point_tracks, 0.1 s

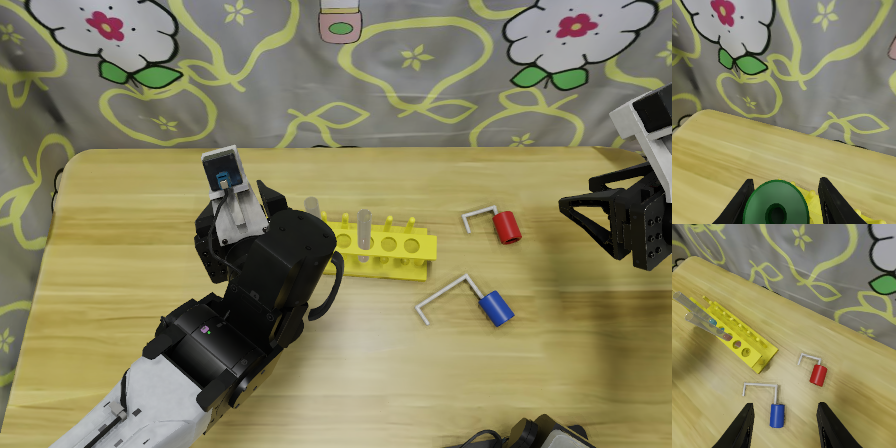R 257 -28 503, -50 -22 84, 81 -45 37, 47. L -111 -31 563, -29 -66 70, 95 -29 12, 49. Camera 712, 0 -39 -92
0: (721.9, 221.8, 0.402)
1: (565.3, 211.0, 0.490)
2: (606.3, 182.6, 0.515)
10: (258.6, 272.6, 0.479)
11: (268.7, 188.6, 0.567)
12: (210.4, 205.5, 0.558)

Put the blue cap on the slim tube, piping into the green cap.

0: (681.5, 223.8, 0.421)
1: (548.1, 230.6, 0.522)
2: (586.5, 206.1, 0.541)
10: (262.4, 289.2, 0.463)
11: (272.3, 199.8, 0.551)
12: (211.5, 217.6, 0.542)
